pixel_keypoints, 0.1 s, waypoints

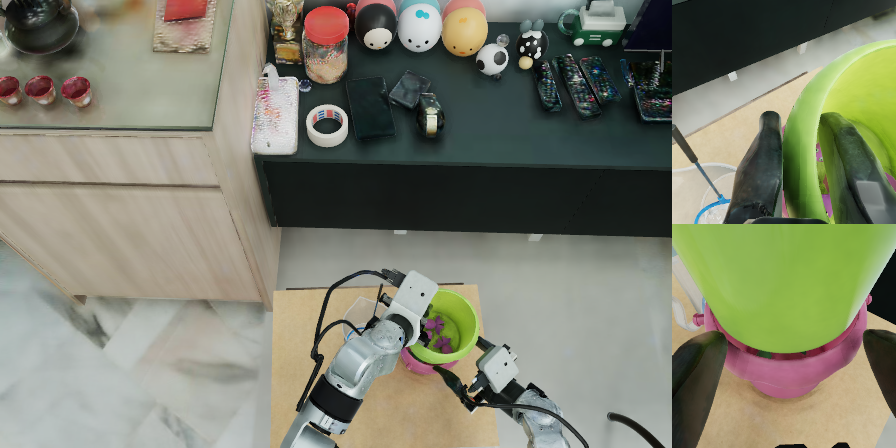R 205 220 1015, -62 -45 64, 74 -60 31, 71. L 136 127 990, 44 -27 86, 83 48 -27, 19. Camera 1295, -2 -46 -89

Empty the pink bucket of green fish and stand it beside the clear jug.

R679764502602724502639670502 L556660490590617492579607487
